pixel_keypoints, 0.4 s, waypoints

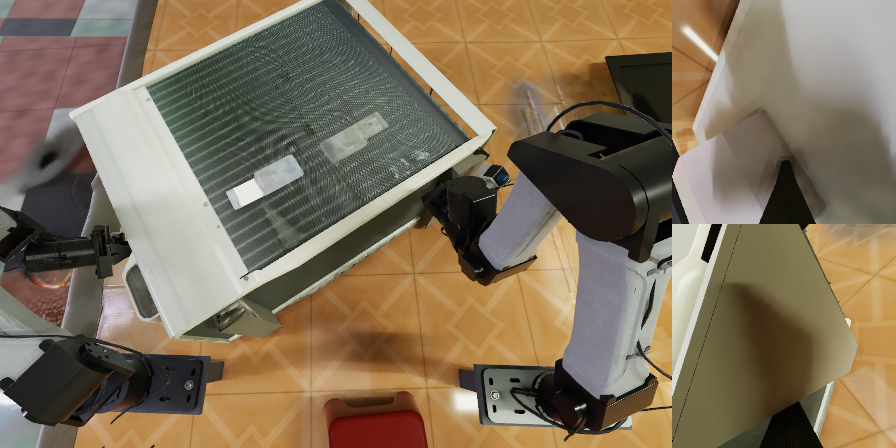R 218 -75 701, -2 -56 83, 67 60 43, 0. L -423 51 734, 85 -8 51, 3 -98 -20, 0. Camera 887, -1 -36 -93

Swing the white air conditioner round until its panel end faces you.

R633482493612431492617441492 L251554487318539486319552485
